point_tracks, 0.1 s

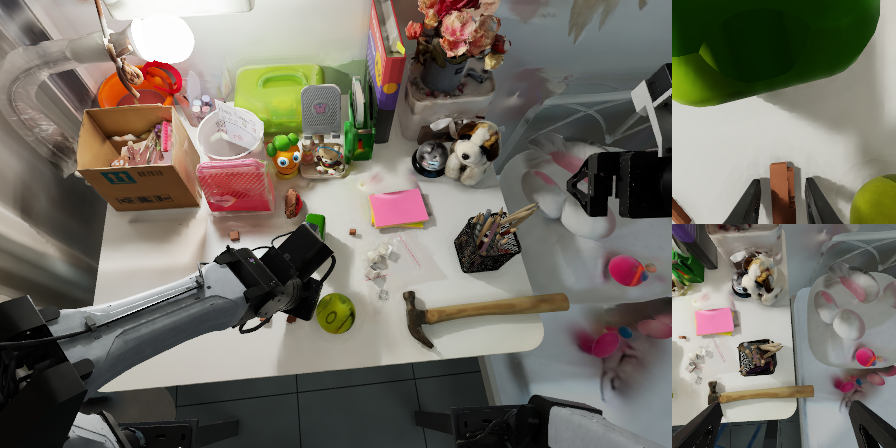R 332 -48 479, -4 -9 99, 100 -3 3, 95. L -64 124 716, 17 21 96, 93 29 -22, 33. Camera 721, 2 -41 -91
0: (712.1, 183.2, 0.360)
1: (567.7, 185.3, 0.477)
2: (661.5, 182.5, 0.481)
10: (280.2, 290.0, 0.601)
11: (313.9, 298.3, 0.711)
12: (286.9, 288.6, 0.722)

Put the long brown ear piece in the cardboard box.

0: (712.1, 183.2, 0.360)
1: (567.6, 185.4, 0.477)
2: (661.4, 182.6, 0.481)
10: (280.1, 290.1, 0.601)
11: (305.2, 295.4, 0.714)
12: (295.0, 291.7, 0.719)
